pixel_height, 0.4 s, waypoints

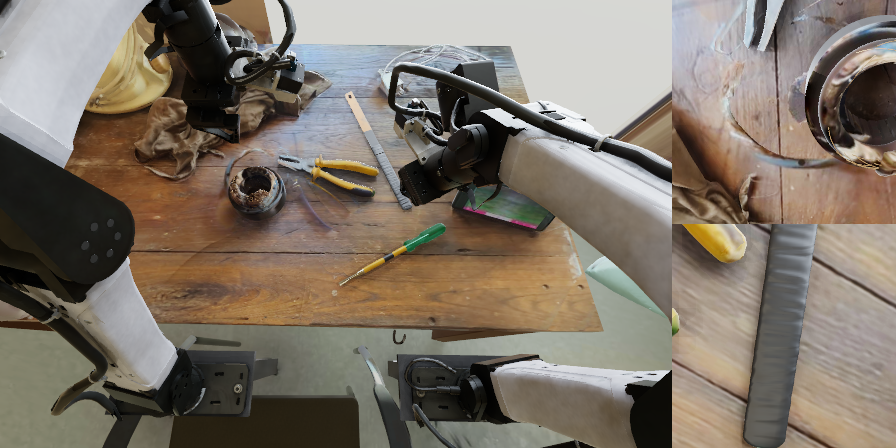R 139 478 275, -16 93 33, 87 -2 48, 48. L -155 372 342, 3 99 10, -5 10 -99, 88. Camera 559, -1 92 38, 100 1 0

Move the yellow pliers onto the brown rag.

R419186092500455492501 L244114180498502498499
